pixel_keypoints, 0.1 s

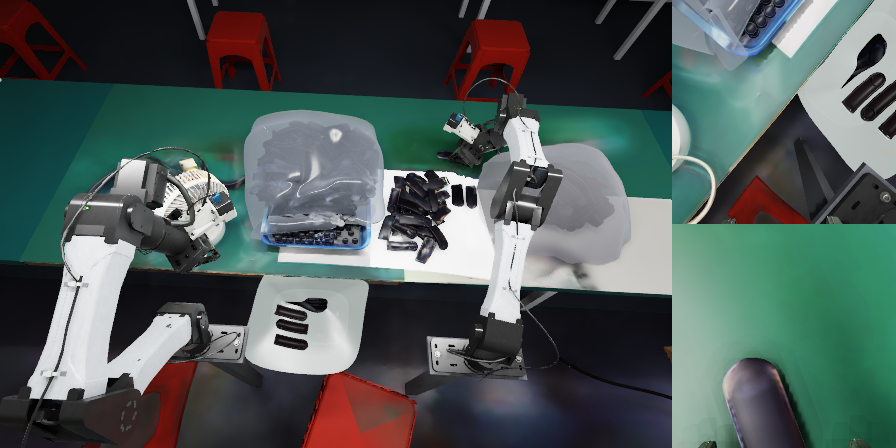R 359 -216 1074, -47 9 88, 50 -79 34, 61. L -247 48 695, 30 24 92, 62 69 -38, 41. Camera 842, 2 -50 -87

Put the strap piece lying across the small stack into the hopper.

R649378506611413503622381507 L328517500382556499366518502
